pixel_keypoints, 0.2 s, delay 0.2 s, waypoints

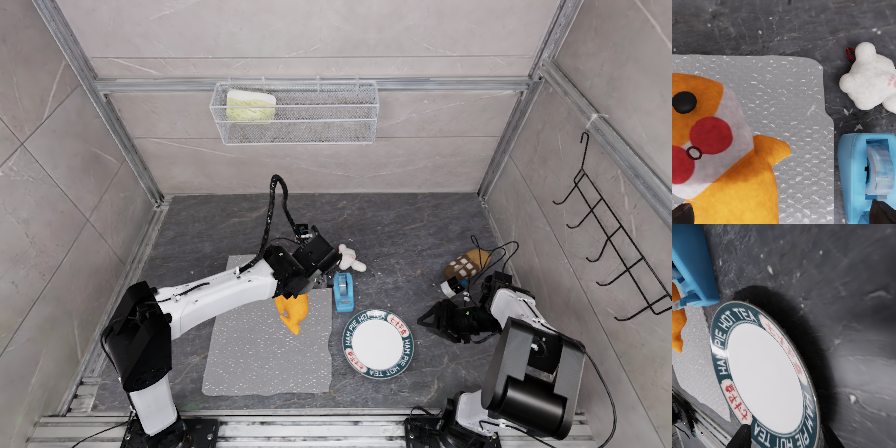R 223 248 841, -66 30 69, 70 57 42, 34. L -76 120 858, -3 6 100, 100 -6 4, 89. Camera 881, 0 -65 -76

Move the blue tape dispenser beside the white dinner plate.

R643676526588674494595686499 L507591530522589525484593523
